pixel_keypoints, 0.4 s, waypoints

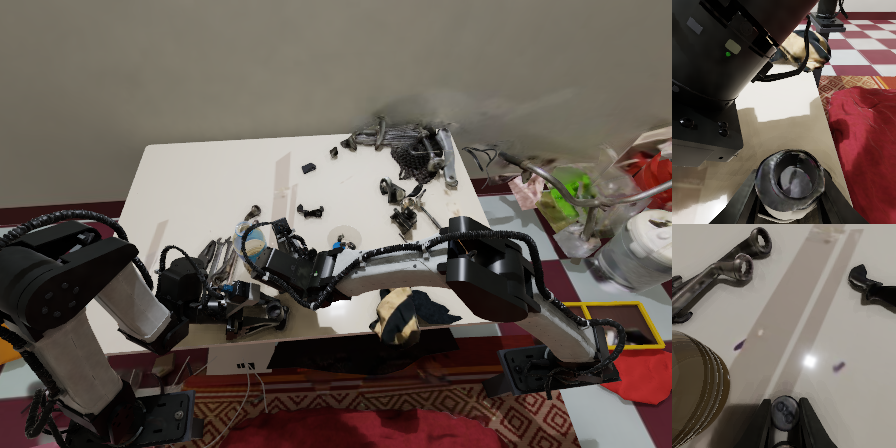R -106 81 761, -31 -19 93, 90 -36 23, 20. L -128 180 681, 95 11 28, 7 82 -56, 39. Camera 691, 0 -56 -83

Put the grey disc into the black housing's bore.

R469570448450548457464540455 L377628499438650503439612498
